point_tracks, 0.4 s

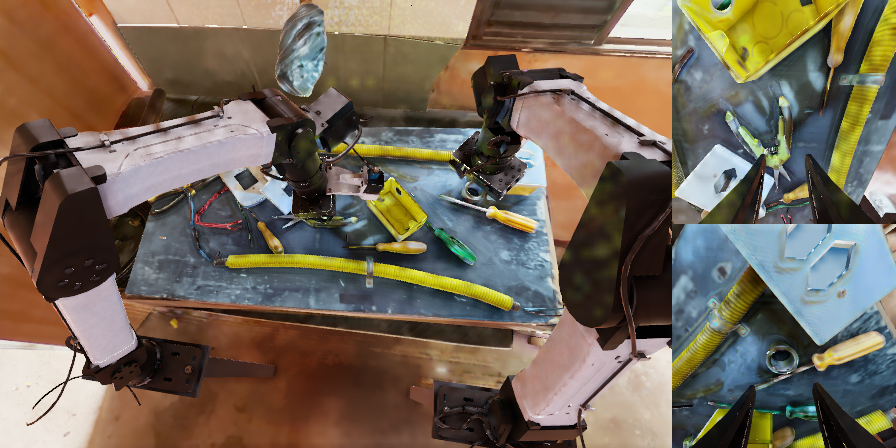R 263 -75 642, 16 33 93, 66 66 -35, 61. L -20 -28 640, 21 41 89, -1 91 -41, 43. Camera 638, -6 -40 -91
0: (494.7, 149.7, 0.531)
1: (460.6, 170.6, 0.656)
2: (495.5, 197.7, 0.628)
10: (306.7, 174.4, 0.534)
11: (325.0, 224.3, 0.627)
12: (325.9, 194.2, 0.653)

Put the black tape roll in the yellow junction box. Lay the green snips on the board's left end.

0: (490.7, 158.5, 0.565)
1: (458.5, 175.8, 0.691)
2: (491.4, 202.1, 0.663)
10: (311.2, 188.0, 0.571)
11: (327.3, 233.4, 0.665)
12: (329.1, 204.7, 0.690)
